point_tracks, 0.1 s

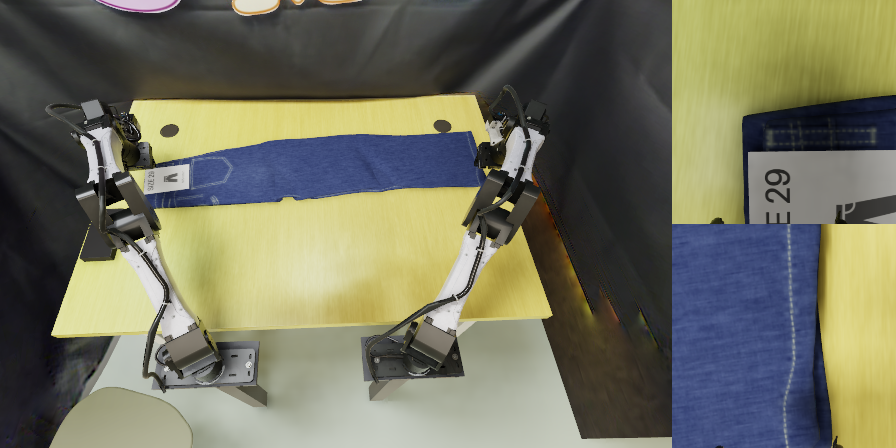R 426 -175 1045, -4 9 100, 100 -2 4, 44. L -540 -167 1029, -7 11 99, 99 -12 9, 45. Camera 877, 2 -52 -86
0: (506.2, 150.7, 0.926)
1: (474.1, 163.0, 1.044)
2: (496.0, 162.6, 1.047)
10: (122.3, 151.7, 0.910)
11: (155.9, 163.5, 1.031)
12: (131.9, 166.0, 1.026)

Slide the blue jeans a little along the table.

0: (506.9, 150.4, 0.939)
1: (474.9, 161.6, 1.057)
2: (496.5, 161.1, 1.060)
10: (120.1, 151.5, 0.920)
11: (153.5, 162.0, 1.042)
12: (130.2, 164.3, 1.037)
